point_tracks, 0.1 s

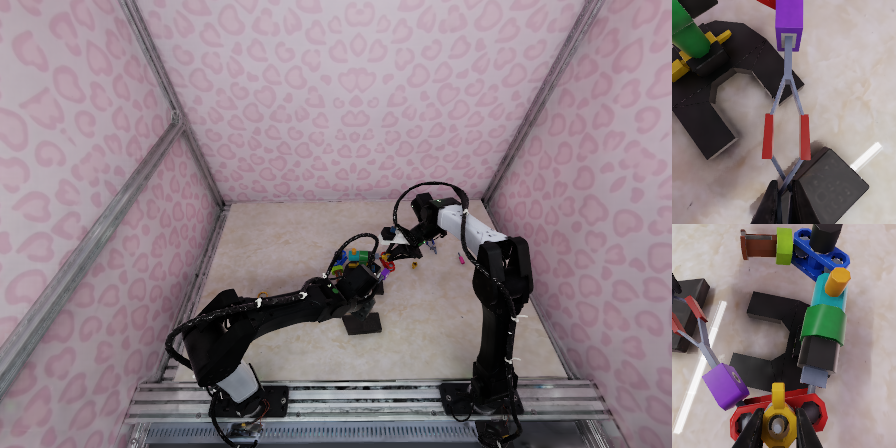R 174 102 901, -65 58 49, -19 -75 64, 20. L 79 227 836, 36 23 90, 77 47 -43, 10. Camera 872, -1 -66 -75
0: (419.7, 235.0, 0.843)
1: (391.9, 261.0, 0.889)
2: (388.1, 250.7, 0.914)
10: (349.6, 300.8, 0.728)
11: (366.6, 303.0, 0.830)
12: (358.3, 297.0, 0.843)

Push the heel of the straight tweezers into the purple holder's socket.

0: (419.7, 234.9, 0.843)
1: (391.0, 258.4, 0.895)
2: (389.0, 253.3, 0.908)
10: (350.7, 298.8, 0.725)
11: (367.3, 298.7, 0.829)
12: (361.7, 294.9, 0.838)
